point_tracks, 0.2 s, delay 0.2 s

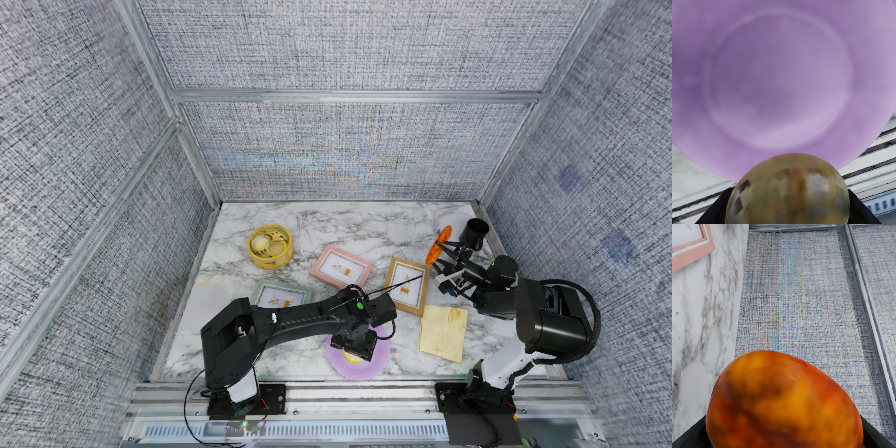R 311 89 861, -78 -48 41, 3 -68 -73, 81. L 51 341 755, 8 68 73, 92 23 -31, 61. Camera 886, 0 -65 -76
0: (474.0, 273.7, 0.812)
1: (431.5, 262.0, 0.898)
2: (441.1, 242.2, 0.824)
10: (353.5, 331.7, 0.668)
11: (369.1, 354.8, 0.742)
12: (341.0, 343.6, 0.768)

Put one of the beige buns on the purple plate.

0: (474.4, 273.3, 0.810)
1: (432.0, 261.1, 0.895)
2: (441.4, 242.1, 0.823)
10: (353.9, 336.2, 0.691)
11: (368.3, 358.0, 0.766)
12: (342.3, 347.4, 0.790)
